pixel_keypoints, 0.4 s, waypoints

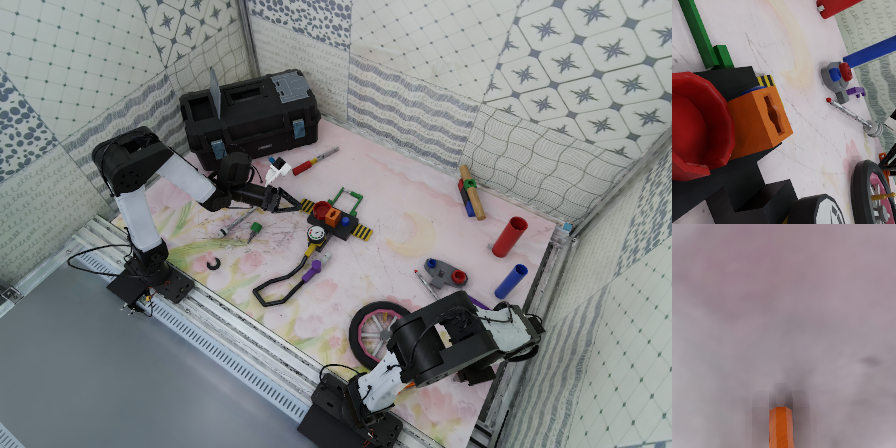R 274 338 913, -23 59 77, 27 80 -54, 30. L -109 -47 1076, 95 26 17, 18 -1 -98, 69. Camera 964, 0 -55 -84

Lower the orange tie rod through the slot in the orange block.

R644691500616711492619724509 L417456500462473496459475504
